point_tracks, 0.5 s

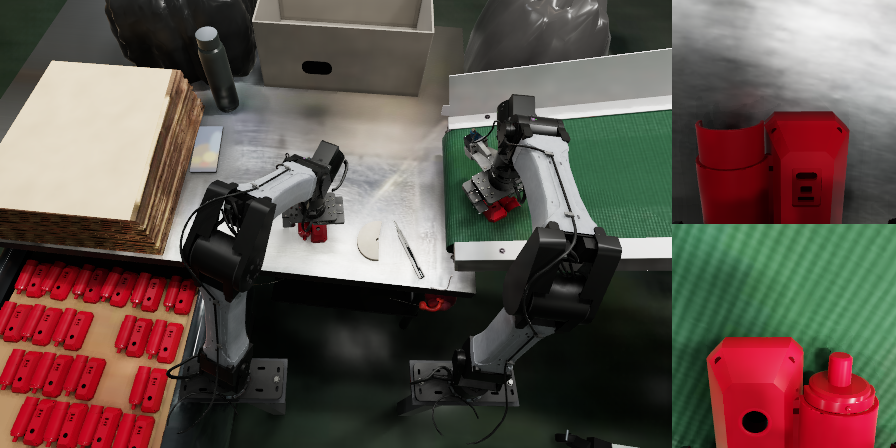R 333 -59 850, 18 32 93, 89 -46 -1, 88. L -53 -9 971, -2 32 95, 100 -6 4, 92. Camera 889, 1 -47 -88
0: (507.7, 170.2, 0.738)
1: (472.3, 207.6, 0.851)
2: (518.4, 183.8, 0.849)
10: (312.2, 201.5, 0.857)
11: (337.2, 218.9, 0.973)
12: (290.4, 221.6, 0.968)

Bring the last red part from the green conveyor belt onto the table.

0: (506.6, 172.9, 0.752)
1: (471.6, 208.9, 0.865)
2: (517.0, 185.1, 0.864)
10: (311.5, 207.4, 0.879)
11: (336.1, 223.9, 0.995)
12: (290.1, 226.6, 0.990)
